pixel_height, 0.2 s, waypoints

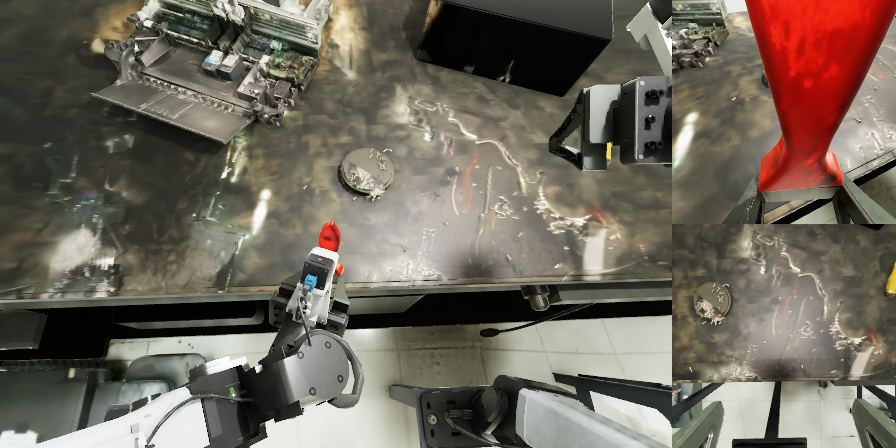R 282 269 216, -1 89 45, 100 -1 4, 92. L -1 483 135, 29 38 88, 95 -1 -31, 47. Camera 568, 3 91 41, 100 -3 0

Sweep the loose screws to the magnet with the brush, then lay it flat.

R604142299500500500501 L328277050502496501454
